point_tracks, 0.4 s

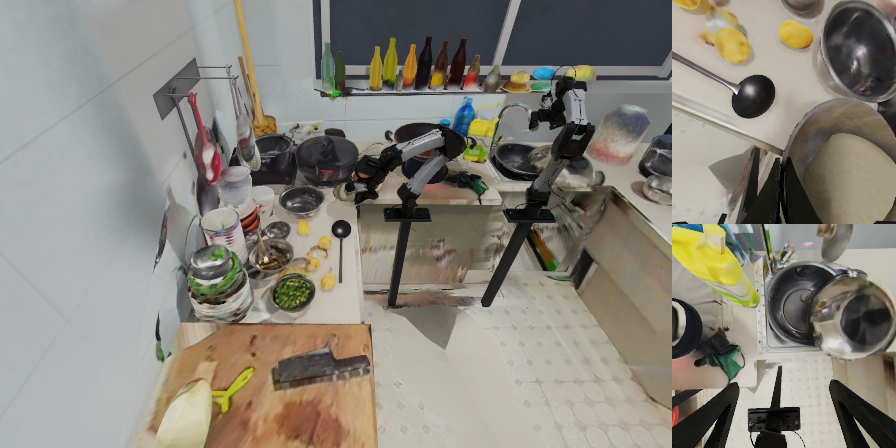R 939 -442 1537, 2 35 93, 100 2 -3, 92. L 89 -95 1442, -52 65 56, -42 -76 50, 7. Camera 1019, -1 -74 -67
0: (556.5, 109.7, 1.425)
1: (528.6, 127.3, 1.539)
2: (553.6, 127.4, 1.535)
10: (372.9, 181.7, 1.375)
11: (355.4, 199.6, 1.448)
12: (358.2, 204.1, 1.435)

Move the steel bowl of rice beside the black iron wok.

0: (556.6, 109.7, 1.425)
1: (528.6, 127.2, 1.539)
2: (553.6, 127.4, 1.535)
10: (372.7, 178.6, 1.365)
11: (354.2, 196.8, 1.434)
12: (356.3, 200.2, 1.425)
